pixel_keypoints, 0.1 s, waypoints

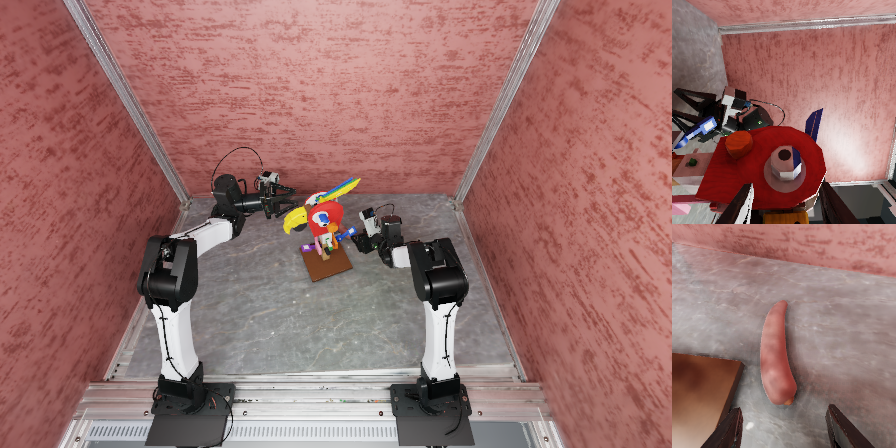R 85 39 1051, -54 -21 81, 82 -35 46, 52. L -129 -78 863, 99 -13 8, -1 -59 -81, 44. Camera 889, 0 -64 -77

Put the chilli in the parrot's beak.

R544533508513527505531516511 L417468499456452504459470495
